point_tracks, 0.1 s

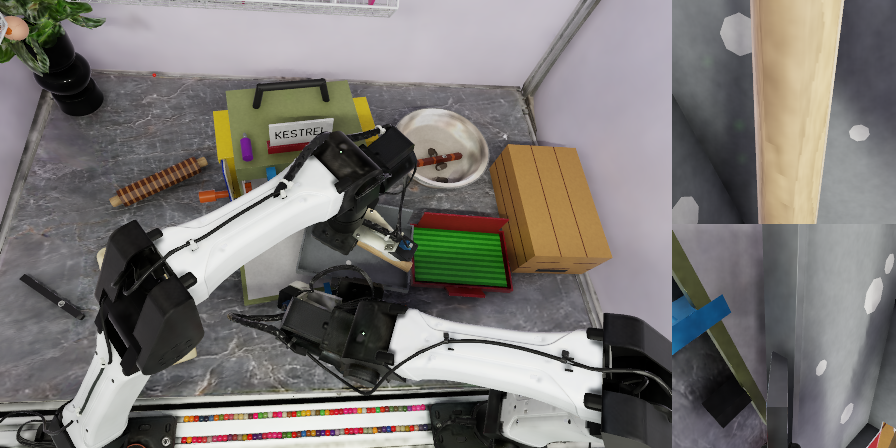R 34 108 676, 6 -29 95, 17 -94 -30, 6. L 13 12 688, -1 28 96, -49 83 -25, 19. Camera 734, 9 -44 -89
0: (355.6, 327.3, 0.561)
1: (355.1, 295.7, 0.680)
2: (357.9, 281.9, 0.672)
10: (346.0, 208.4, 0.573)
11: (338.1, 240.4, 0.683)
12: (349.2, 221.3, 0.693)

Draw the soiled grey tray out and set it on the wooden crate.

0: (355.8, 327.3, 0.561)
1: (355.4, 294.1, 0.679)
2: (357.5, 283.4, 0.673)
10: (346.0, 207.8, 0.574)
11: (340.8, 236.5, 0.686)
12: (347.9, 224.5, 0.692)
